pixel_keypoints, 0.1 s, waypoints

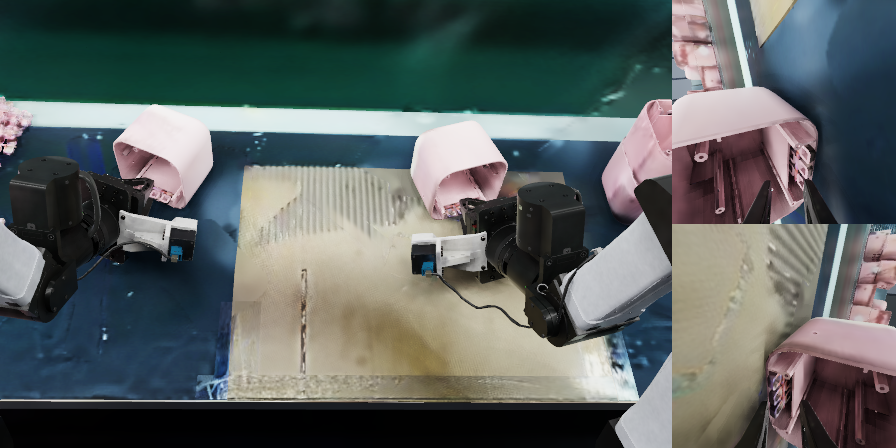R 174 -15 859, -29 -41 86, -11 -88 -46, 25. L -248 -40 845, 30 -41 86, -22 85 48, 25. Camera 733, 5 -53 -84

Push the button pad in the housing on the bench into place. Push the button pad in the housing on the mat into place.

R680547499632503497631463499 L253513502310477501313437505
